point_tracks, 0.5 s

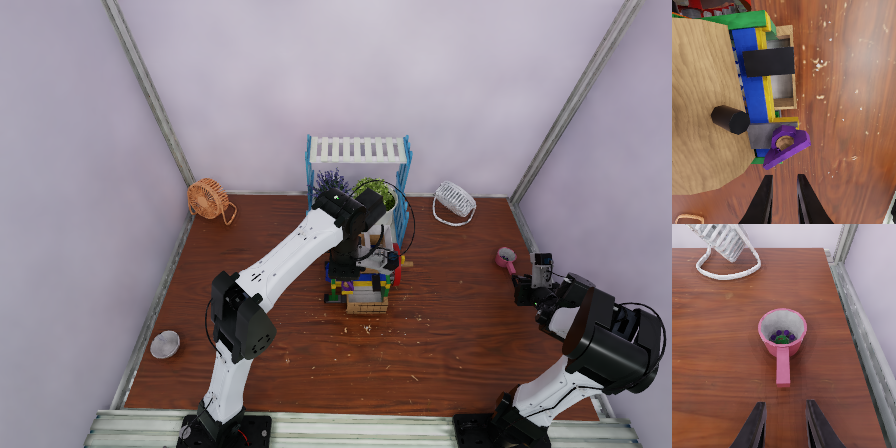R 521 153 945, -1 -35 94, 100 -1 0, 30. L 25 118 789, 6 58 81, -9 81 -58, 18. Camera 882, 0 -63 -77
0: (545.9, 302.4, 0.832)
1: (511.9, 278.3, 0.945)
2: (529.5, 278.1, 0.945)
10: (344.6, 247.3, 0.691)
11: (345.8, 281.5, 0.778)
12: (347.0, 267.0, 0.800)

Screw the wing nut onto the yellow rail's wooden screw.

0: (545.9, 302.5, 0.832)
1: (511.7, 278.3, 0.945)
2: (529.6, 278.1, 0.945)
10: (346.5, 248.7, 0.703)
11: (354.7, 279.7, 0.792)
12: (340.7, 272.9, 0.804)
